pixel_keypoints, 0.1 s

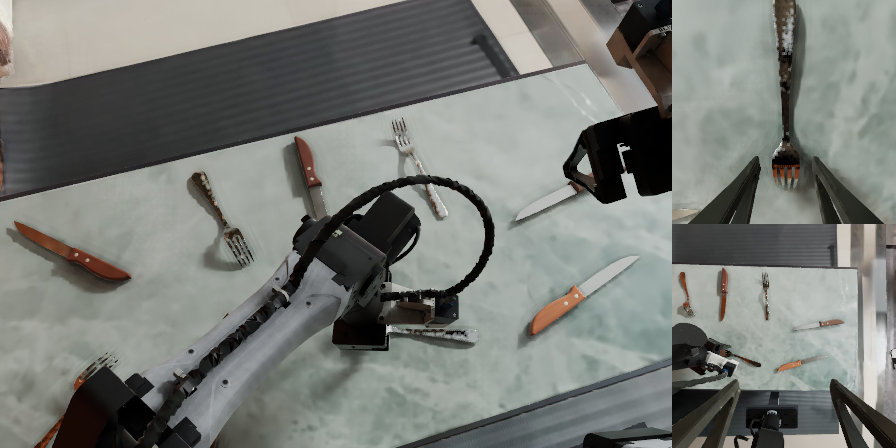R 264 -63 475, -13 2 99, 95 -28 13, 93. L 51 136 691, 24 46 86, -9 89 -45, 55. Camera 701, 0 -45 -89

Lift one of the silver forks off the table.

L518608501536690503538615499
